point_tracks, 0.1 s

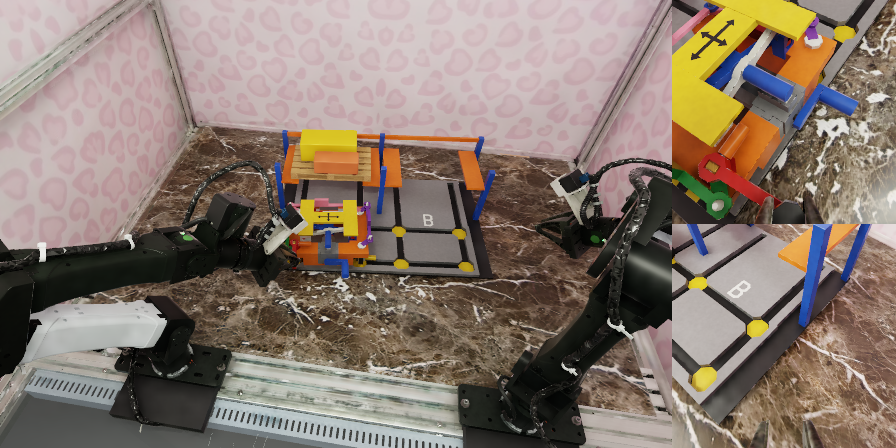R 415 4 821, -50 -9 86, 79 -45 42, 19. L -88 69 820, 65 15 75, 52 64 -57, 17. Camera 746, 0 -67 -74
0: (608.9, 232.4, 0.717)
1: (538.7, 230.5, 0.813)
2: (550.0, 221.8, 0.829)
10: (242.2, 253.0, 0.731)
11: (296.0, 265.0, 0.809)
12: (287.6, 252.3, 0.831)

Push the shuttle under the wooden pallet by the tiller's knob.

0: (608.9, 232.5, 0.717)
1: (538.5, 230.6, 0.812)
2: (550.1, 221.8, 0.829)
10: (239.8, 250.7, 0.735)
11: (293.0, 261.7, 0.815)
12: (285.8, 250.8, 0.833)
